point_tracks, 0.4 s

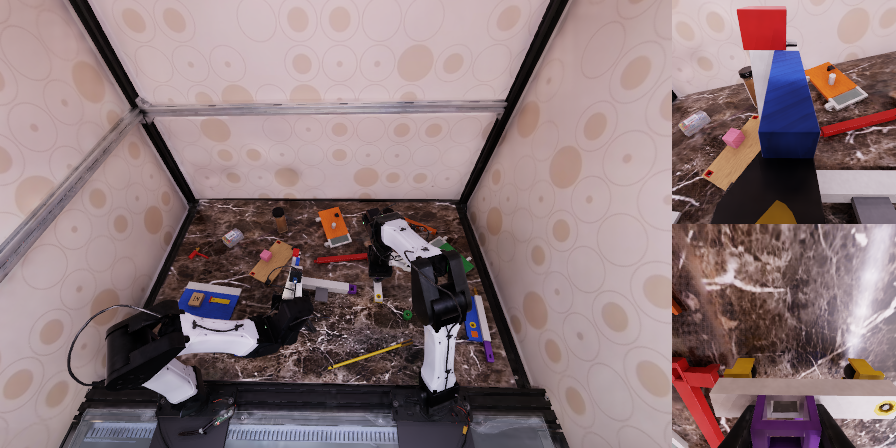R 133 160 927, 1 65 76, -1 76 -65, 38. L -124 168 847, -2 -57 82, 98 16 13, 10. Camera 885, -1 -64 -77
0: (381.3, 252.3, 0.836)
1: (376.5, 265.9, 0.946)
2: (377.9, 281.6, 0.908)
10: (289.2, 314.5, 0.748)
11: (299.0, 281.5, 0.849)
12: (288.9, 280.1, 0.845)

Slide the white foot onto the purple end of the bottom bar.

0: (381.3, 252.3, 0.836)
1: (376.9, 270.9, 0.934)
2: (377.4, 276.3, 0.921)
10: (288.5, 309.7, 0.729)
11: (296.6, 276.0, 0.828)
12: (289.6, 275.2, 0.825)
